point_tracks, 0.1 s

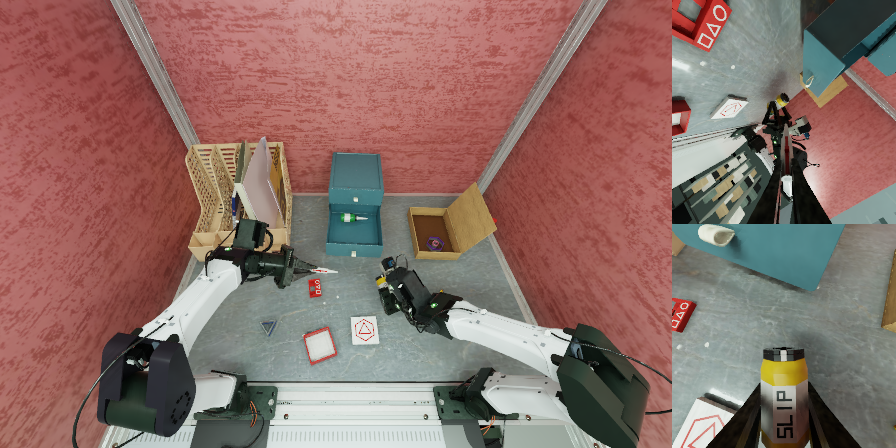R 156 203 772, -23 1 97, 93 -30 23, 38. L -65 123 680, 87 19 45, 22 -97 -2, 12. Camera 799, 1 -63 -78
0: (406.6, 301.4, 0.655)
1: (378.5, 293.6, 0.766)
2: (395.0, 286.8, 0.779)
10: (267.9, 264.0, 0.626)
11: (313.3, 263.5, 0.680)
12: (310.7, 275.1, 0.680)

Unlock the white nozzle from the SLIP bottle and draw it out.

0: (410.7, 300.1, 0.651)
1: (391.8, 292.5, 0.768)
2: (398.1, 291.5, 0.771)
10: (267.9, 264.1, 0.626)
11: (312.8, 265.8, 0.680)
12: (311.2, 272.9, 0.680)
